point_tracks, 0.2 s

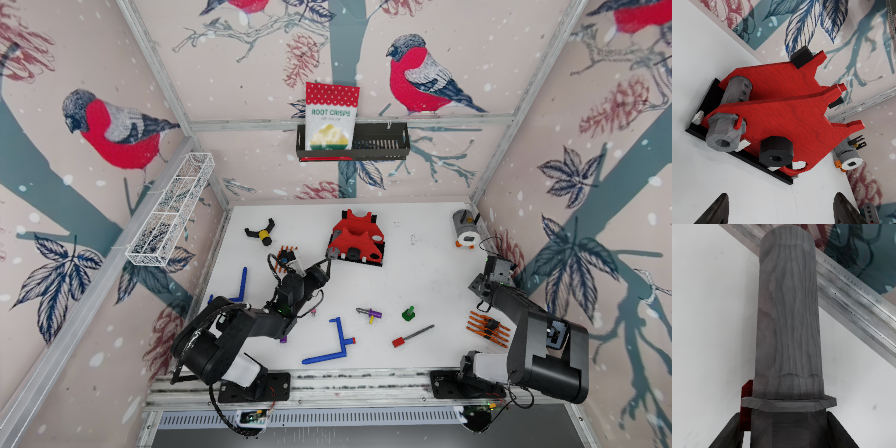R 520 228 896, 44 20 87, 68 57 -47, 45. L -46 135 873, 46 -54 71, 59 -42 -69, 60. Camera 897, -2 -64 -77
0: (489.8, 291.1, 0.791)
1: (478.3, 284.1, 0.911)
2: (496.2, 297.0, 0.880)
10: (302.8, 290.0, 0.788)
11: (329.1, 260.5, 0.845)
12: (316.0, 267.8, 0.901)

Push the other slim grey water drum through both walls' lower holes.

0: (492.9, 282.0, 0.753)
1: (477.0, 280.3, 0.872)
2: (488.9, 293.5, 0.850)
10: (302.8, 290.0, 0.788)
11: (329.1, 260.4, 0.845)
12: (315.9, 267.8, 0.901)
